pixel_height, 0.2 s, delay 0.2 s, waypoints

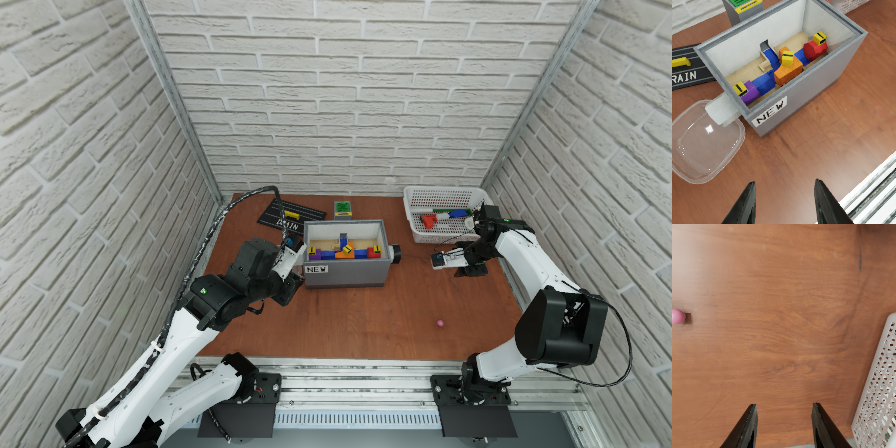R 382 714 439, -12 98 18, -8 -19 98, 39. L -95 597 340, 42 70 58, 81 0 -58, 41. Camera 865, 1 76 65, 100 -2 0

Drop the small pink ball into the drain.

R453291121495503505501 L294276268501500499501
